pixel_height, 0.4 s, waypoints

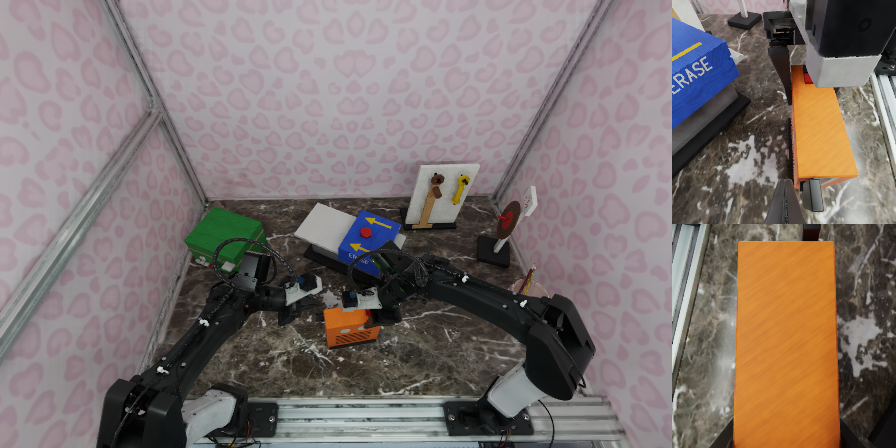R 78 764 323, -49 87 -8, -17 -1 98, 50. L -49 721 336, 84 53 15, 15 4 -99, 0. Camera 887, 0 77 64, 100 0 0

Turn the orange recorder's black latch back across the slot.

R366316123500500500457 L314306154496497505500
